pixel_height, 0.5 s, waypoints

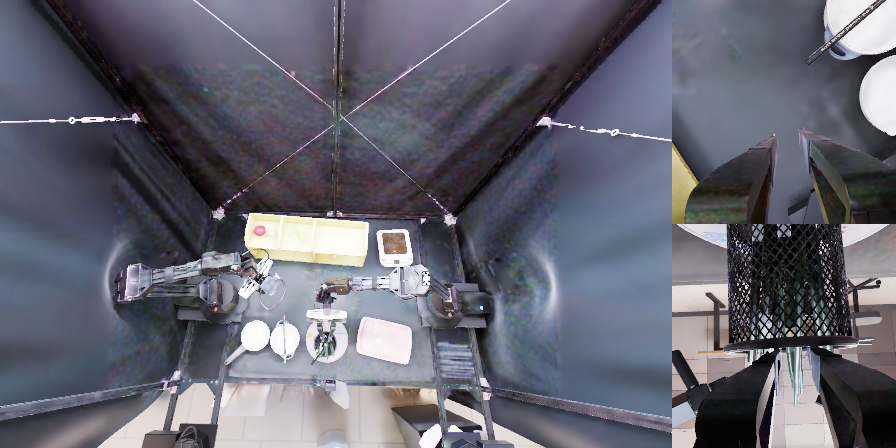R -19 1138 61, 0 63 -78, 100 -1 -1, 15. L -232 1032 230, 33 93 -19, -51 0 -86, 14. Camera 1248, 2 90 44, 100 -2 0

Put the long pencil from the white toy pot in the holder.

R316333164515502515509 L269288217500500500499
